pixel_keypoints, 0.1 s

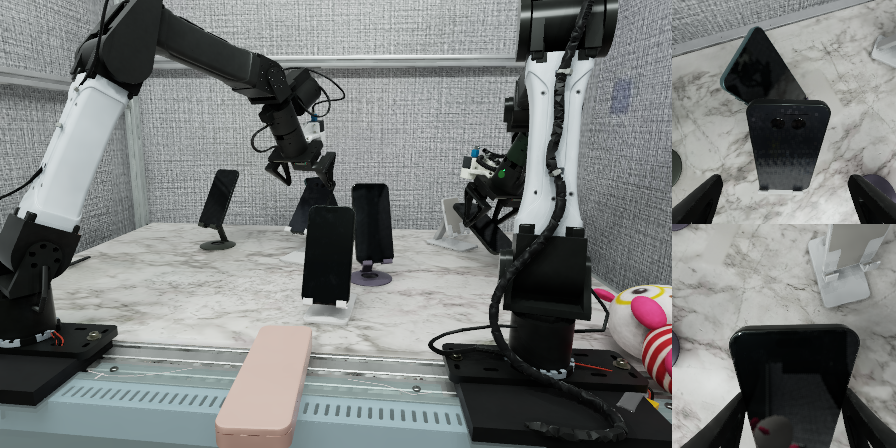R 294 -7 838, -28 75 60, 90 -2 44, 72. L -60 -91 903, 26 67 69, 89 10 -44, 98. Camera 276, 0 -98 -22

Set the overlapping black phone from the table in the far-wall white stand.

R685392502632455522660452519 L454372501497442499449437501
